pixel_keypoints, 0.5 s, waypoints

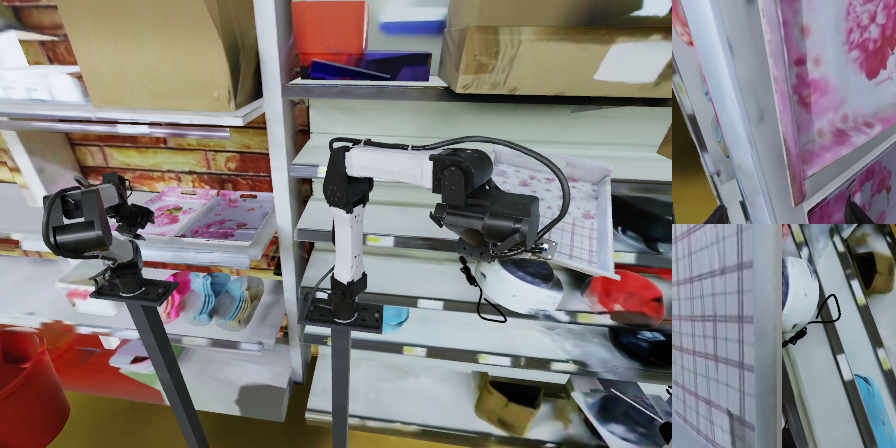R 312 34 640, 64 27 72, -36 93 -3, 3. L -638 21 1098, -1 40 92, 27 -88 39, 57. Camera 855, 0 -86 -50

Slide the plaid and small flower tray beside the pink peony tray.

R640560448668558446665570450 L291476490321481492306515494
